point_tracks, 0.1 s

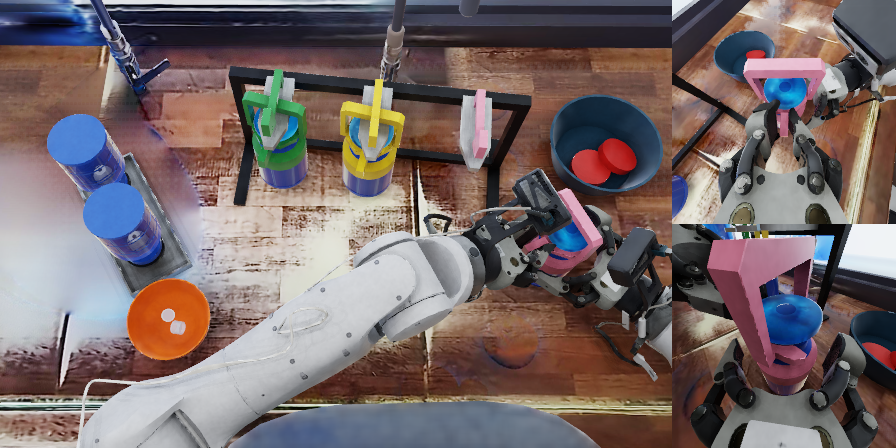R 295 20 868, -75 -58 32, 66 -70 29, 114. L 266 24 819, 80 -18 57, 43 83 -34, 10. Camera 893, 0 -38 -92
0: (631.0, 292.5, 0.830)
1: (523.9, 274.2, 0.849)
2: (578.6, 205.1, 0.887)
10: (479.6, 262.3, 0.751)
11: (548.6, 252.2, 0.814)
12: (535.8, 232.4, 0.824)

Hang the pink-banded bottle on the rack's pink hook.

0: (643.3, 302.9, 0.828)
1: (535.1, 285.0, 0.849)
2: (590.3, 214.8, 0.887)
10: (480.2, 261.0, 0.745)
11: (547.2, 247.8, 0.810)
12: (538.7, 234.7, 0.817)
